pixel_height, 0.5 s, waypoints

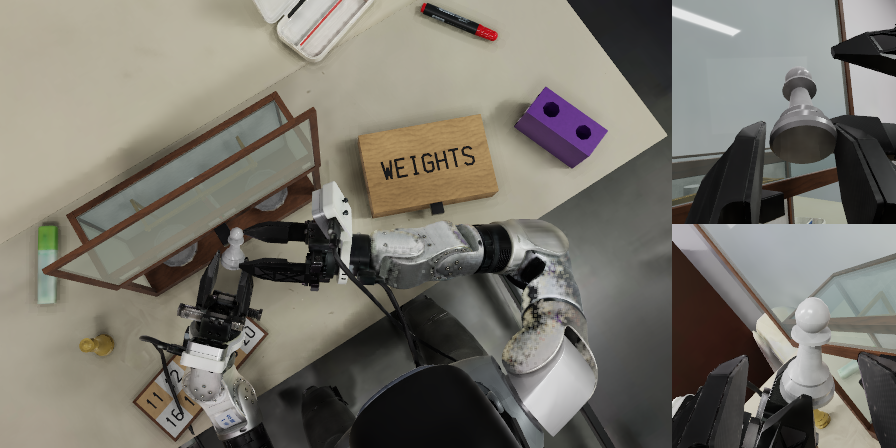R -94 712 98, -99 -9 4, -2 60 80, 46. L -119 731 86, 23 -59 77, 97 8 -23, 28. Camera 952, 0 98 18, 100 0 0

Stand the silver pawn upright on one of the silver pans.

R238249238499500498499 L232264221500500500493
